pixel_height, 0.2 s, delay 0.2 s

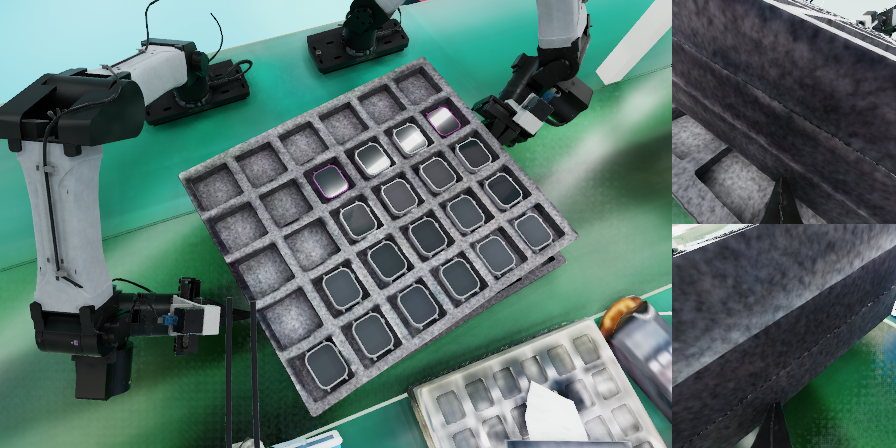R -106 632 117, 95 29 6, -2 26 -97, 0. L 270 628 383, -53 29 -80, -84 -31 45, 0. Camera 690, 4 92 38, 100 -4 0

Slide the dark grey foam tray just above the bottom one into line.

R262301068510495496500 L469160072498504509500
